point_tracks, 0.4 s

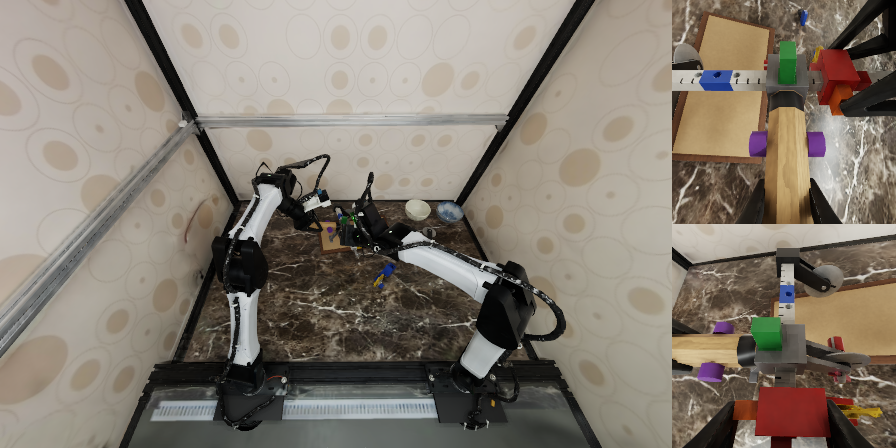R 45 35 750, -36 -4 93, 93 7 36, 58. L -62 9 769, 66 49 57, 23 59 -78, 28. Camera 799, 0 -63 -77
0: (366.3, 237.4, 0.638)
1: (338.7, 233.5, 0.736)
2: (359.4, 234.6, 0.764)
10: (291.9, 208.3, 0.701)
11: (319.5, 230.6, 0.751)
12: (317.3, 222.5, 0.788)

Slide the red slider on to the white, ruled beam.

0: (366.4, 237.9, 0.637)
1: (338.8, 234.4, 0.734)
2: (359.1, 235.4, 0.762)
10: (290.8, 207.6, 0.702)
11: (317.4, 227.1, 0.766)
12: (316.4, 223.6, 0.781)
